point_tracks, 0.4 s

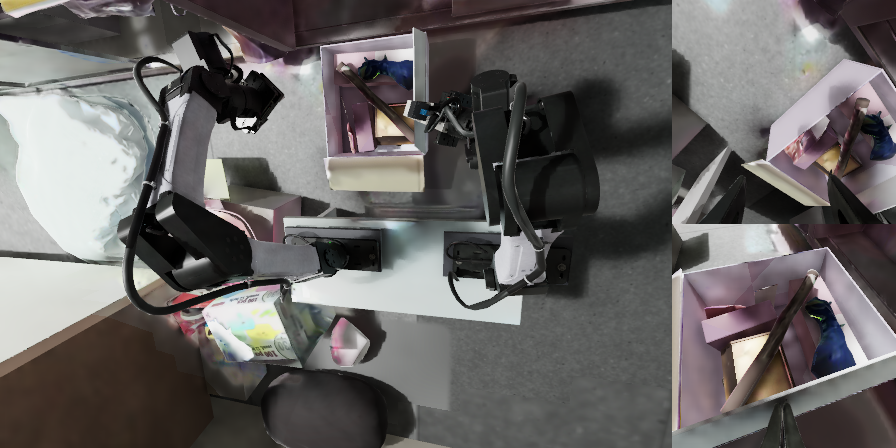R 186 -239 741, -56 -42 71, 23 -91 -36, 0. L -137 -250 733, 31 -25 92, 64 -65 -40, 56. Camera 987, -30 27 -91
0: (469.3, 125.0, 0.655)
1: (421.3, 117.5, 0.744)
2: (424.3, 108.0, 0.737)
10: (239.4, 102.2, 0.623)
11: (281.9, 91.8, 0.717)
12: (261.5, 120.2, 0.748)

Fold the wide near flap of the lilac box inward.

0: (449.5, 125.1, 0.680)
1: (409.3, 116.9, 0.775)
2: (412.5, 108.0, 0.768)
10: (239.5, 102.3, 0.623)
11: (282.0, 91.6, 0.717)
12: (261.4, 120.3, 0.748)
